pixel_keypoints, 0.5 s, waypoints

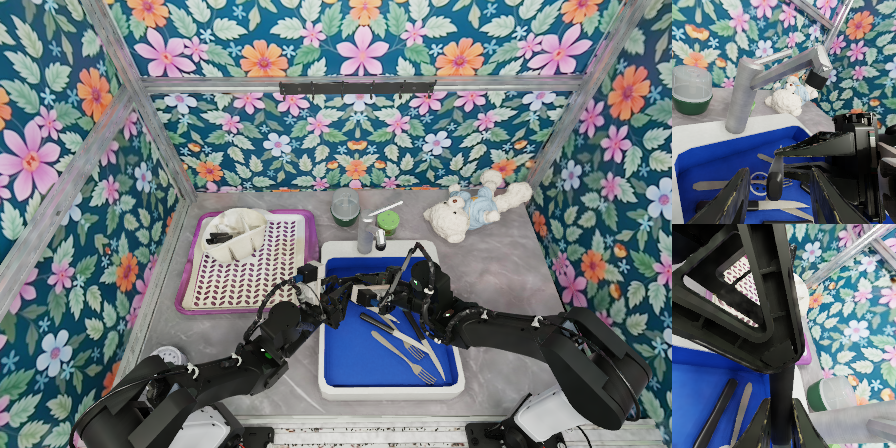R 55 130 834, -82 -21 54, 15 -98 -15, 15. L 12 133 794, 64 -56 53, 73 23 -64, 45. Camera 892, -1 -63 -78

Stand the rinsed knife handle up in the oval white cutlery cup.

R570607499523588499524577501 L473640514520592512497578517
